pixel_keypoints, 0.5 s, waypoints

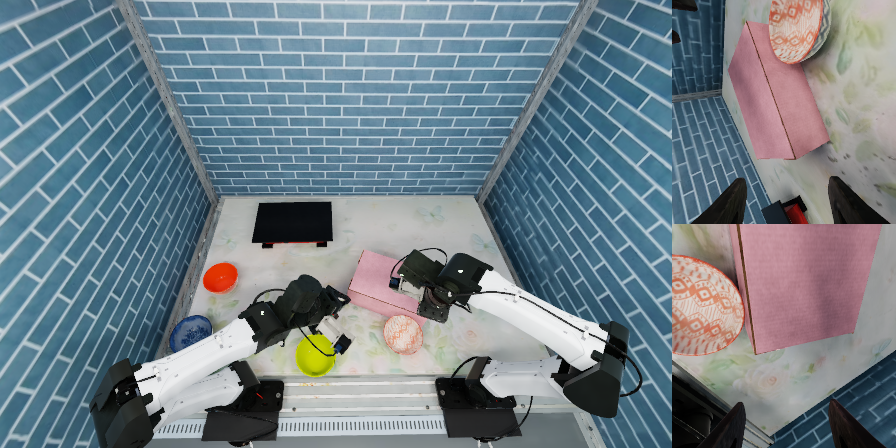R 253 201 747, 16 36 92, 33 -90 29, 59. L 12 221 753, 67 10 73, -50 79 35, 60. Camera 889, 1 -64 -77

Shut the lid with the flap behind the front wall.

R604605489592631496597591491 L471632501498637498511609502
